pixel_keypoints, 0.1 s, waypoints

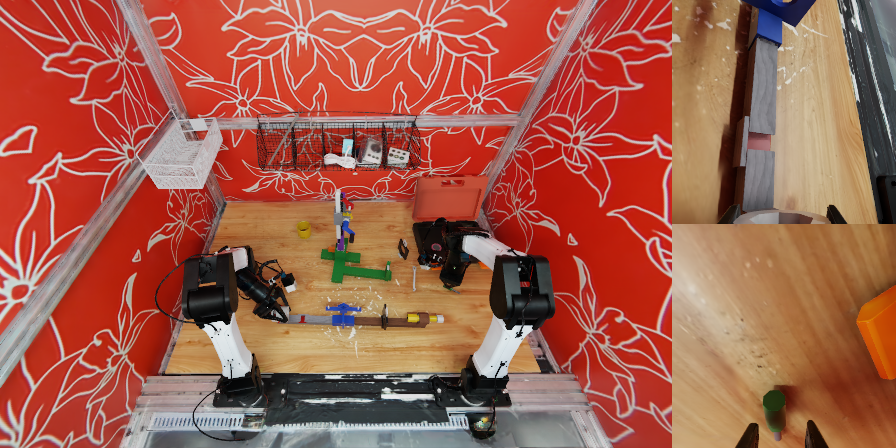R 391 202 938, 12 68 72, 50 -67 55, 25. L -159 281 851, 70 68 22, -4 34 -94, 48. Camera 881, -1 -65 -76

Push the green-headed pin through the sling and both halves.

R617562519610602513614582518 L420598500448637525450630476
